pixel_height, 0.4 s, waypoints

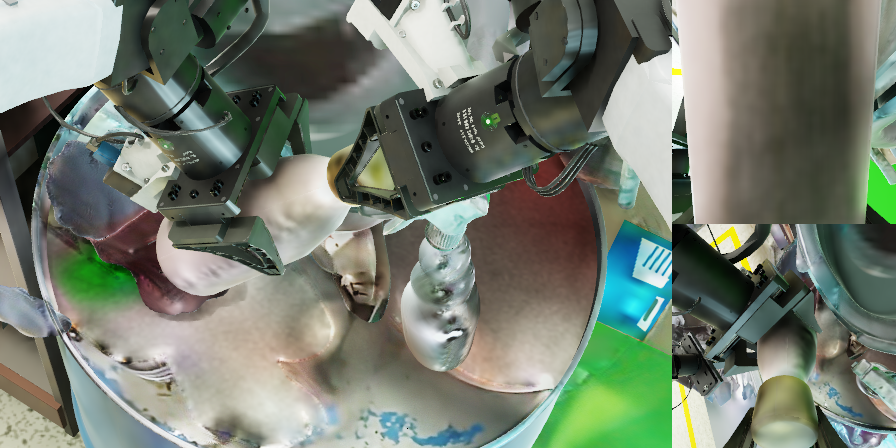R 70 490 388, -54 81 23, 75 34 57, 38. L 19 584 419, 58 81 -8, 28 -11 95, 75. Camera 784, 8 81 58, 100 -10 0

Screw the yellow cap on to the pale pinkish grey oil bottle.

R371201275469540507462 L288222200498500498460
